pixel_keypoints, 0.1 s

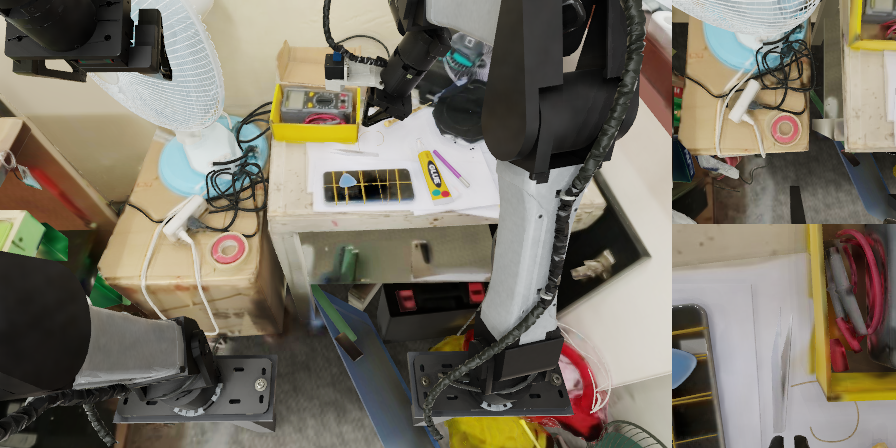R 57 -185 660, -40 42 81, 6 -87 48, 7. L -237 -168 411, -1 9 100, 100 -1 1, 93. Camera 550, -1 -53 -85

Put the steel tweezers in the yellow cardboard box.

R565285534530367528530354525
